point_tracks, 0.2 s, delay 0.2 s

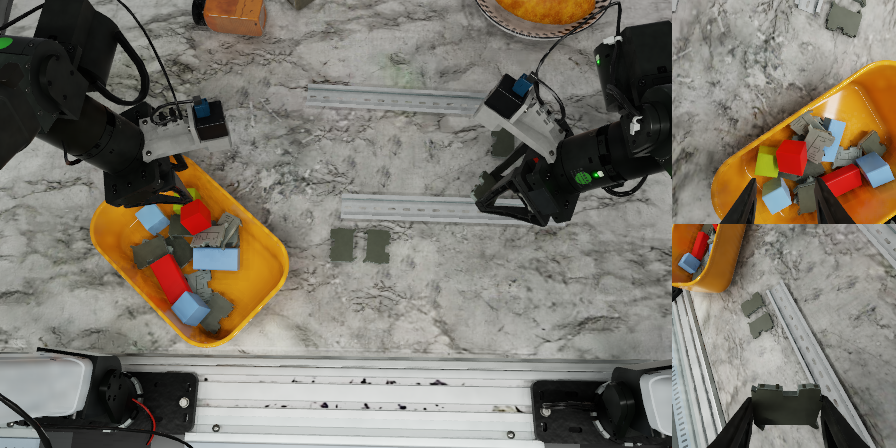R 180 -39 630, -64 20 74, 48 -65 59, 46. L -185 -51 654, 39 29 87, 23 89 -40, 41. Camera 712, -5 -30 -95
0: (597.5, 158.6, 0.541)
1: (484.4, 207.9, 0.611)
2: (502.4, 172.0, 0.650)
10: (102.8, 138.3, 0.549)
11: (182.9, 203.6, 0.642)
12: (177.0, 159.7, 0.666)

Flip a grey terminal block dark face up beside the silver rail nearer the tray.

0: (619.0, 185.6, 0.545)
1: (528.4, 240.0, 0.638)
2: (537.2, 199.8, 0.662)
10: (94.5, 145.2, 0.551)
11: (180.7, 203.8, 0.644)
12: (148.2, 182.7, 0.670)
